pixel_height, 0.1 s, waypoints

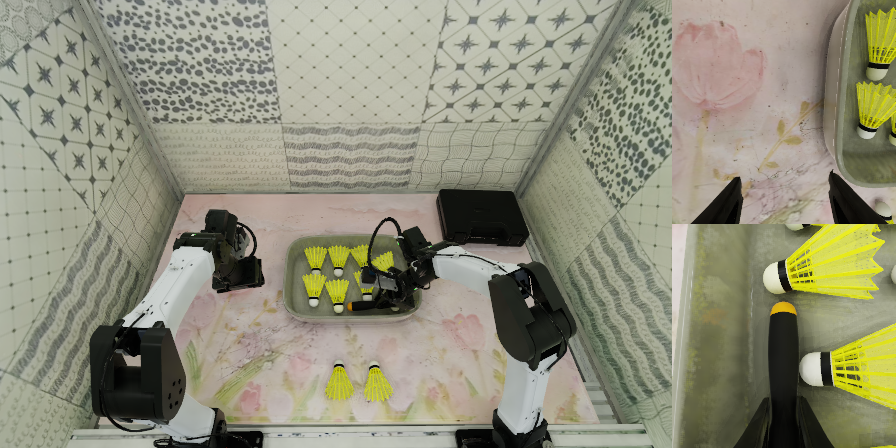R 113 841 426, -57 81 -7, -1 9 100, 20. L -213 756 437, 19 95 25, 98 -21 5, 60. Camera 878, 0 77 64, 100 0 0

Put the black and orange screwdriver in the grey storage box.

R379309025493499500512 L250283122500500499501
